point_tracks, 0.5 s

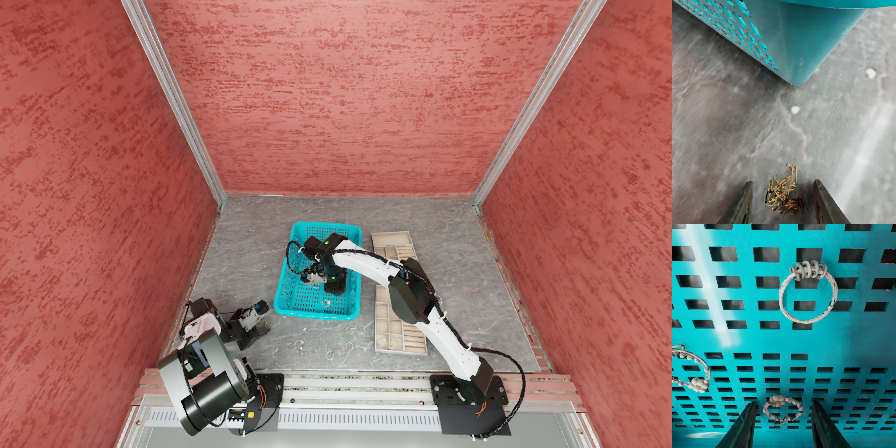R 4 222 935, 8 64 77, 7 -77 63, 42. L -230 318 854, 54 15 83, 57 66 -49, 44. Camera 880, 0 -63 -77
0: (334.3, 270.9, 0.842)
1: (336.7, 296.8, 0.915)
2: (337.9, 280.3, 0.954)
10: (230.1, 331.4, 0.755)
11: (267.5, 333.3, 0.838)
12: (258.7, 316.3, 0.870)

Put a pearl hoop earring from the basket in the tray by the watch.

0: (334.0, 274.7, 0.863)
1: (338.1, 299.1, 0.935)
2: (339.0, 286.0, 0.968)
10: (231.5, 332.9, 0.763)
11: (268.7, 334.4, 0.843)
12: (261.9, 321.0, 0.872)
